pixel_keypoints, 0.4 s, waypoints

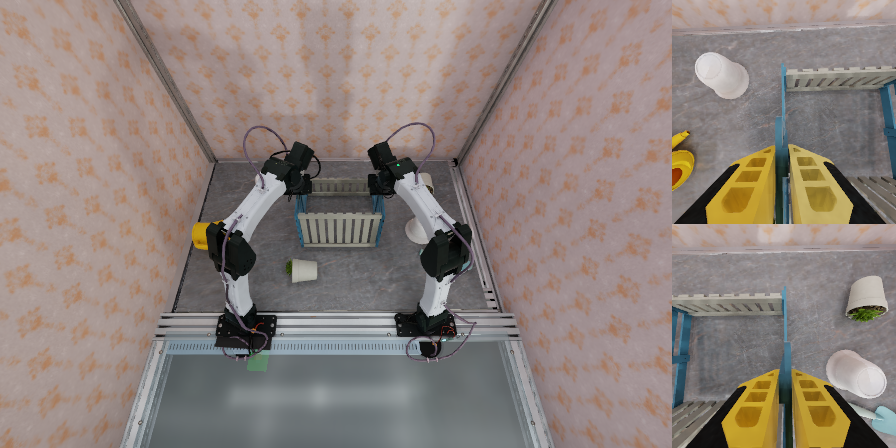R 155 -126 962, 1 4 100, 100 -1 -1, 10. L -130 -128 960, -1 2 100, 100 0 1, 10. Camera 985, -1 -50 -87

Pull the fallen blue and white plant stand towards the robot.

R551452453542457459548457459 L457451456466454461459454461
